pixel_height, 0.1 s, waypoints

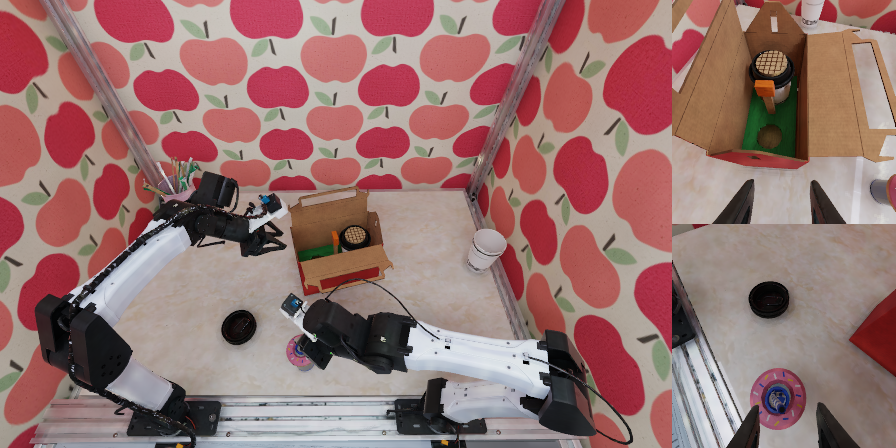R -81 679 268, -61 70 37, 52 0 85, 38. L -148 611 471, 74 64 22, 29 0 -96, 37. Camera 861, -1 76 65, 100 2 0

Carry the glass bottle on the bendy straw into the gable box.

R305340151501500500501 L279240250500501500499
